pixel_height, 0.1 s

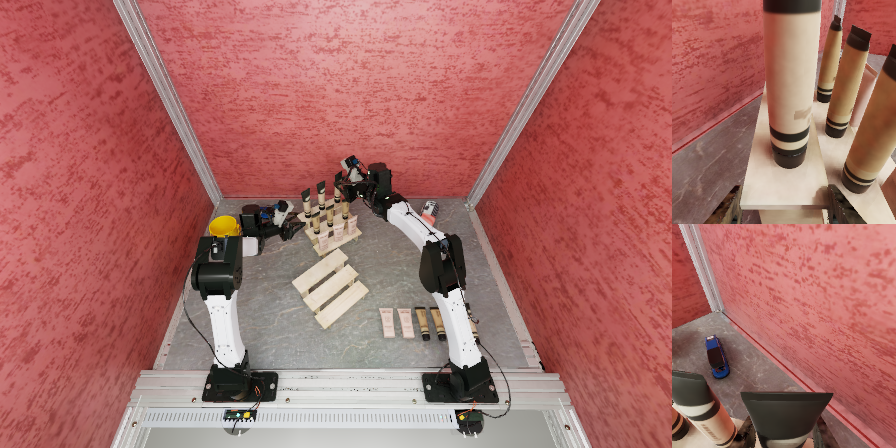R 21 664 730, -71 28 64, 67 1 74, 35. L -128 776 646, 82 20 54, 55 0 -83, 51. Camera 894, 1 78 63, 100 -1 0

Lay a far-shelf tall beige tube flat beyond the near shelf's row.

R340182232502500500490 L300220118500500500492
